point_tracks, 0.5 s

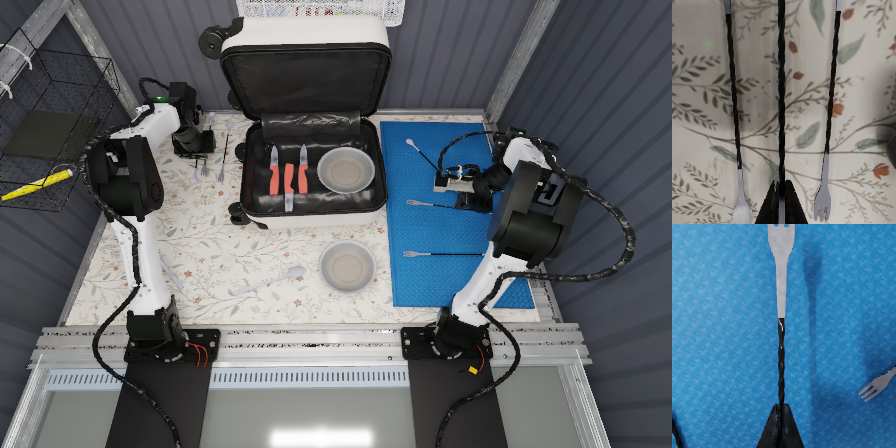R 319 -47 919, -28 39 87, 20 -87 46, 3. L -378 -196 1020, -4 22 97, 100 -6 5, 6. Camera 827, 1 -52 -86
0: (490.1, 182.9, 0.814)
1: (459.1, 209.6, 0.914)
2: (459.5, 202.0, 0.924)
10: (189.2, 136.5, 0.904)
11: (209.1, 155.6, 1.021)
12: (200.0, 156.1, 1.020)

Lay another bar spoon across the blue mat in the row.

0: (489.0, 202.9, 0.813)
1: (456.9, 228.9, 0.909)
2: (455.7, 222.0, 0.918)
10: (189.2, 136.5, 0.904)
11: (208.1, 155.7, 1.021)
12: (201.0, 156.0, 1.020)
